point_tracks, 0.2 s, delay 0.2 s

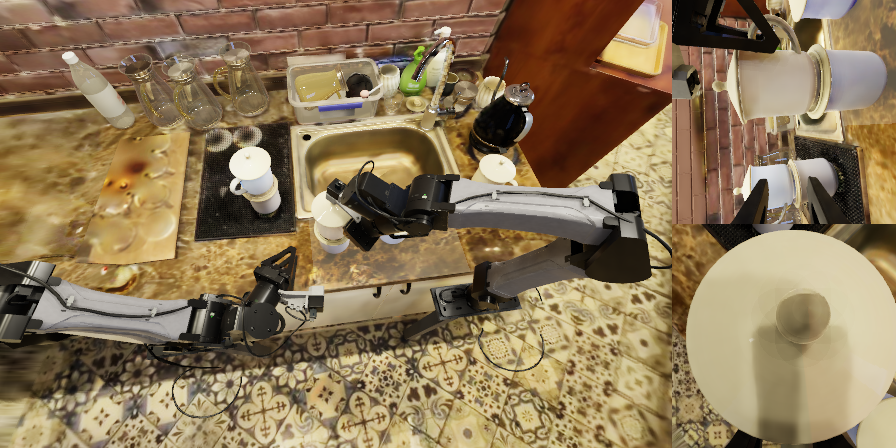R 37 10 666, -40 13 91, 61 -70 37, 35. L -96 71 639, 41 -70 58, -5 62 78, 29. Camera 761, -1 -45 -89
0: (380.4, 220.9, 0.557)
1: (345.0, 236.9, 0.656)
2: (359.1, 220.0, 0.676)
10: (261.3, 303.1, 0.569)
11: (292.8, 262.1, 0.658)
12: (291.3, 250.0, 0.620)

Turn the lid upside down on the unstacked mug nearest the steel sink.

0: (382.3, 222.7, 0.561)
1: (348.6, 239.9, 0.661)
2: (362.8, 222.6, 0.681)
10: (261.3, 303.1, 0.569)
11: (292.7, 262.2, 0.659)
12: (291.2, 250.0, 0.620)
